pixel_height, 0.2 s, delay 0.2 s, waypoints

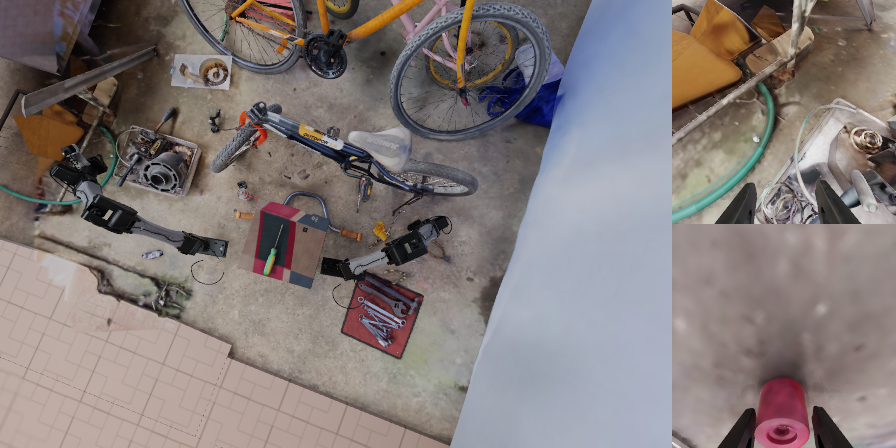R 403 1420 69, -1 100 0, 51 1 -86, 41. L -1053 1212 384, -31 57 76, 92 -1 39, 43. Camera 1445, 1 100 8, 100 -1 0

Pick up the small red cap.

R414232027500500500459 L095158234499501499517
